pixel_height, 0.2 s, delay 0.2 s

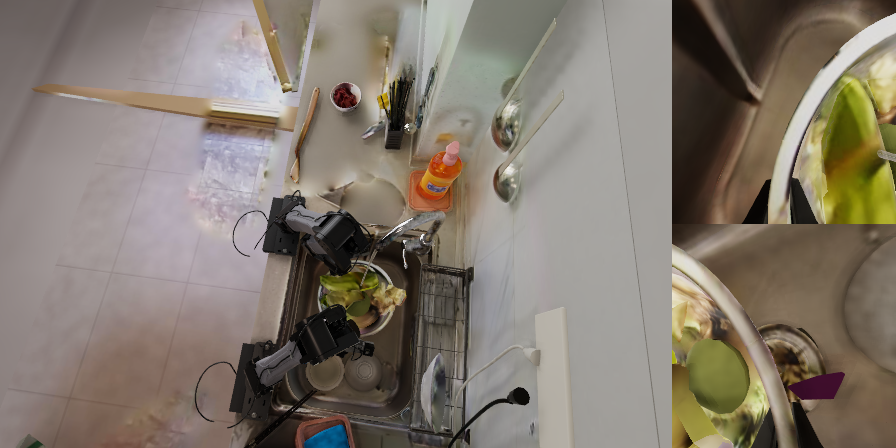R 42 1353 124, 41 88 24, -25 36 -90, 11. L 41 1345 352, 49 87 -2, 25 -16 -96, 13. Camera 1428, 0 94 35, 100 0 0

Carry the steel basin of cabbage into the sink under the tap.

R346334066500496501489 L347264071504503501487
